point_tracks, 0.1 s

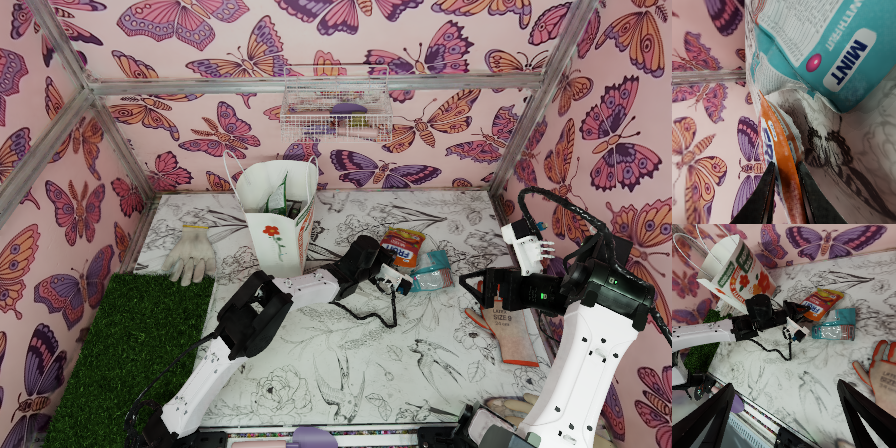R 270 101 667, -53 -7 85, 85 1 53, 94. L 157 91 1022, 66 -18 73, -34 80 50, 21. Camera 898, 0 -63 -78
0: (549.1, 293.6, 0.565)
1: (461.8, 280.9, 0.637)
2: (501.2, 276.8, 0.697)
10: (366.1, 267.7, 0.934)
11: (388.7, 261.8, 1.032)
12: (394.7, 250.9, 1.011)

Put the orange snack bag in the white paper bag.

0: (549.2, 293.6, 0.565)
1: (461.8, 280.9, 0.637)
2: (501.1, 276.7, 0.697)
10: (365.0, 264.6, 0.915)
11: (388.7, 258.3, 1.011)
12: (393.3, 248.6, 0.994)
